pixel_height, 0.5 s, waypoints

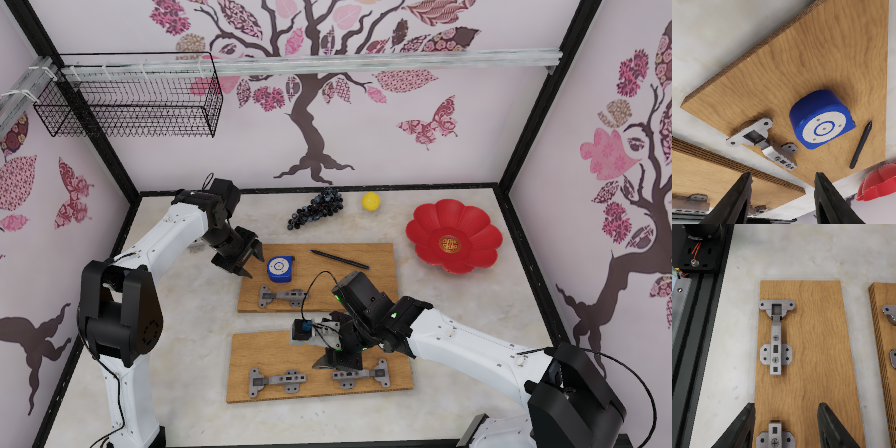R -45 758 292, -67 75 -1, -5 -3 100, 44. L -206 782 514, 34 94 5, 51 -23 83, 43. Camera 891, -1 77 63, 100 1 0

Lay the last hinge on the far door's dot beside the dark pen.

R341357127496497497499 L242259105524552500501
